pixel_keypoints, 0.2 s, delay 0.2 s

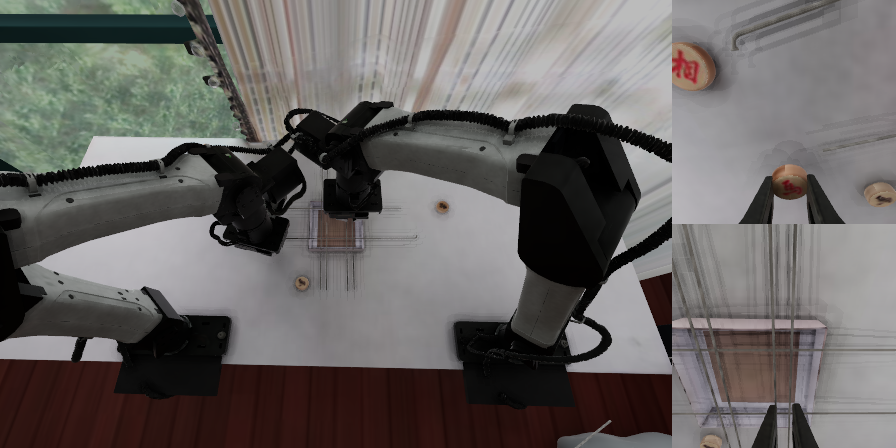R 29 -16 618, 0 41 91, 100 -1 0, 11. L -140 45 615, -1 43 90, 97 24 -10, 23. Camera 614, -1 -41 -91

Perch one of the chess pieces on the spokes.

R553421454527473462561473462 L424476434449522449430517447
